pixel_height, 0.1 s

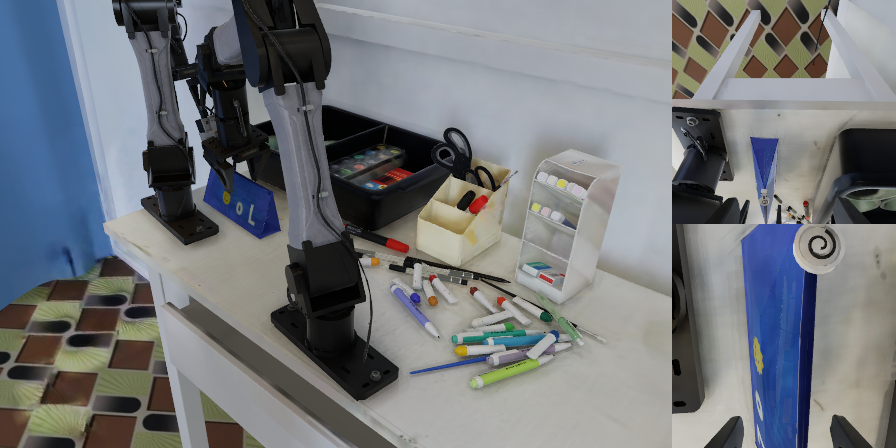R -176 452 951, 0 99 17, 75 -11 66, 54. L -307 382 1140, 22 95 -23, 70 1 71, 58. Camera 530, 0 50 87, 100 0 0

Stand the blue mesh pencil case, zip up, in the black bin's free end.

R241186065498500500491 L188110149500500500501
